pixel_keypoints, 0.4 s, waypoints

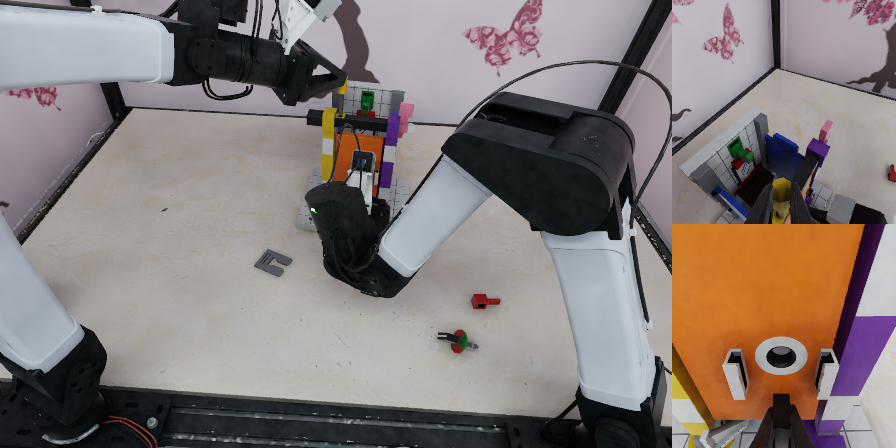R 43 -48 727, 17 -53 83, 98 14 -11, 10. L -1 -208 606, 85 -2 53, 43 63 -65, 14. Camera 543, 3 -72 -69

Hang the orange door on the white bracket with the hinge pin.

R515516500519458499531459501 L421271516502297523496287508
